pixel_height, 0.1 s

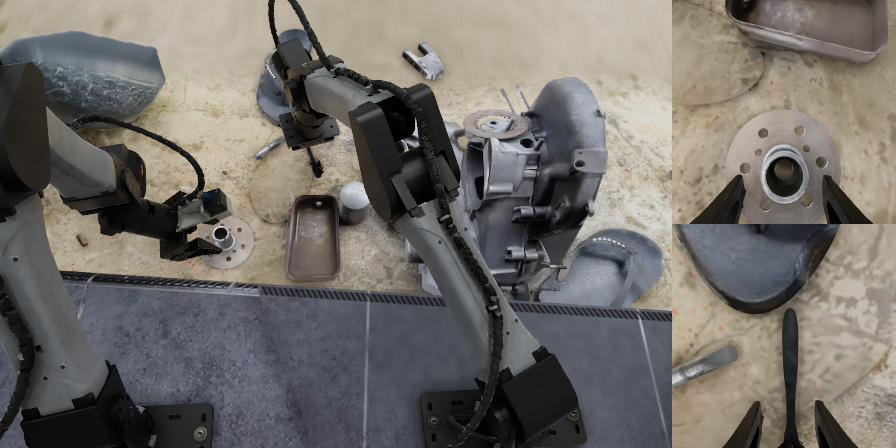R -36 743 520, -8 97 24, 95 0 32, 40. L -199 734 308, 62 78 11, 20 -2 -98, 57. Camera 775, 3 91 41, 100 -3 0

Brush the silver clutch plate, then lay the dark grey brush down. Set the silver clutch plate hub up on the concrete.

R307143023500499500499 L218237033501499501499
